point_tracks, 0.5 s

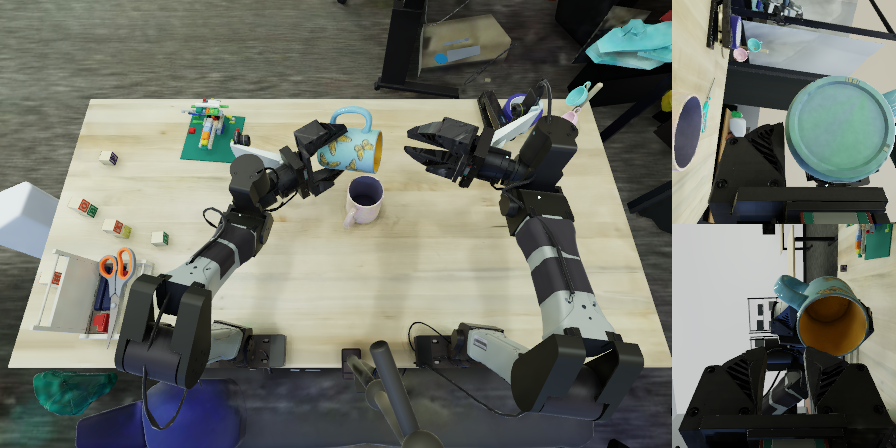R 135 -147 625, -91 -36 22, 8 36 93, 35. L 7 -155 709, 81 -54 23, -6 -47 -88, 88. Camera 863, 0 -36 -93
0: (478.3, 163.6, 0.599)
1: (413.3, 132.7, 0.600)
2: (409.6, 150.6, 0.650)
10: (289.5, 177.7, 0.682)
11: (337.7, 128.9, 0.662)
12: (340.5, 164.1, 0.757)

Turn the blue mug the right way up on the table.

0: (478.3, 163.5, 0.599)
1: (413.4, 132.6, 0.600)
2: (409.6, 150.5, 0.651)
10: (289.0, 175.5, 0.674)
11: (337.6, 128.5, 0.655)
12: (340.7, 156.4, 0.736)
